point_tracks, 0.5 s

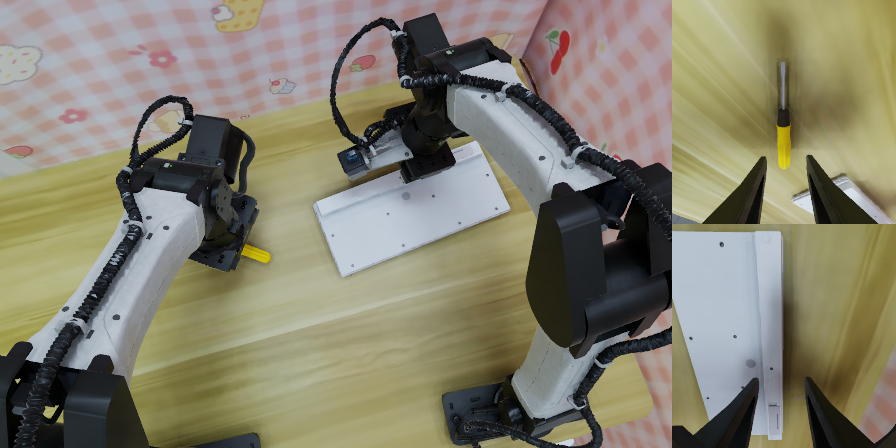R 97 -92 743, -18 28 95, -37 -91 19, 48. L -149 24 721, 0 23 97, 34 -92 22, 41. Camera 758, 0 -22 -98
0: (429.3, 125.7, 0.630)
1: (410.2, 183.0, 0.737)
2: (392.0, 142.8, 0.750)
10: (212.8, 220.7, 0.604)
11: (241.0, 221.4, 0.727)
12: (225.0, 260.0, 0.714)

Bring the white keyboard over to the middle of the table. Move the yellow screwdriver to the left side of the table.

0: (430.3, 130.8, 0.636)
1: (411.1, 187.5, 0.742)
2: (393.5, 148.4, 0.756)
10: (214.8, 223.1, 0.611)
11: (242.4, 223.4, 0.735)
12: (226.8, 261.1, 0.722)
